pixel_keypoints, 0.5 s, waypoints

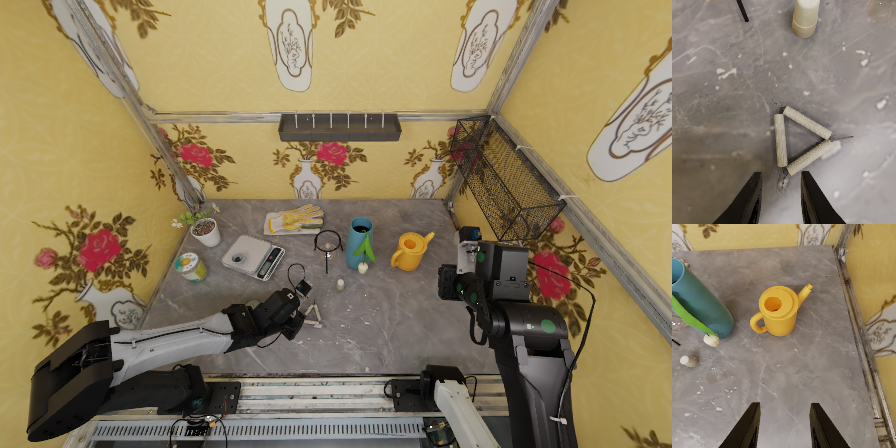R 266 114 563, 6 -8 99, 100 5 -5, 34. L -112 275 736, 36 19 92, 78 48 -40, 27. Camera 800, -1 -64 -77

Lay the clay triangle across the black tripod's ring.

R640600499604572499624574499 L454640568476633565467624557
